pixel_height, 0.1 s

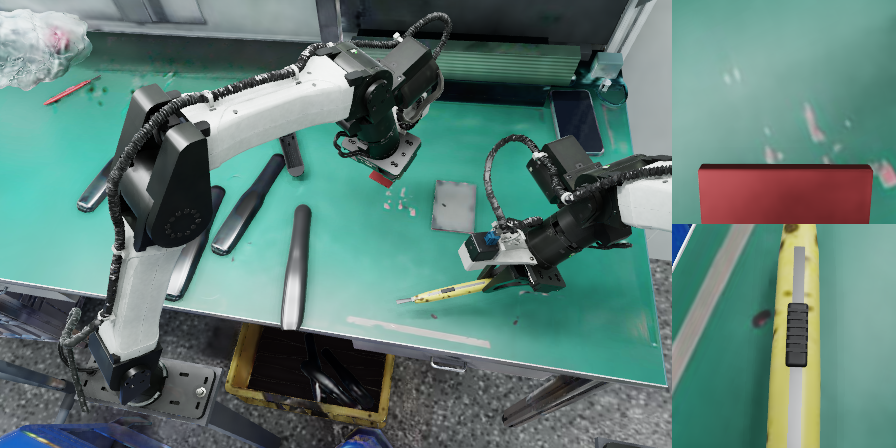R 162 657 276, -61 78 -15, -20 3 98, 14. L 28 620 468, 16 97 21, 79 1 -61, 39. Camera 717, -8 86 51, 100 9 0

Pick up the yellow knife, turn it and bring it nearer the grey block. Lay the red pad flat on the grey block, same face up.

R482279081500495512486 L435171114502534497461
